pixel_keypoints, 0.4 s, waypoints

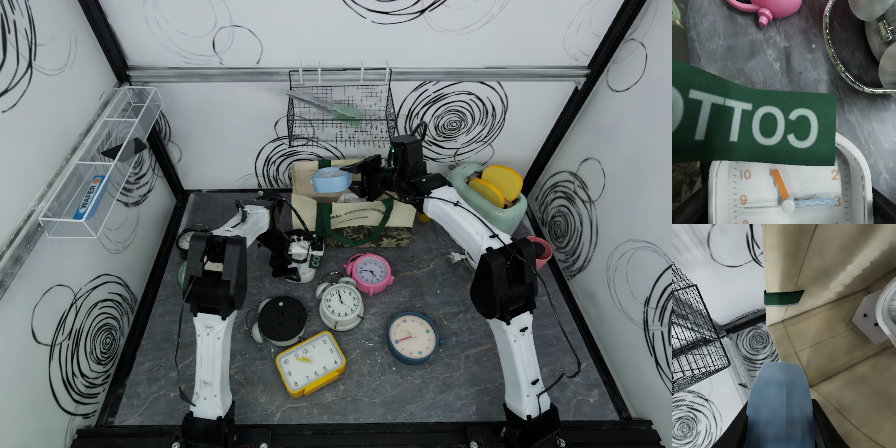R 26 -122 924, -81 -14 56, 14 90 42, 38. L -104 111 1020, 43 57 70, -8 80 -60, 93. Camera 886, 0 -64 -77

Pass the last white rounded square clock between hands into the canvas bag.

R543433520500422517503444514 L439526499459589496465533502
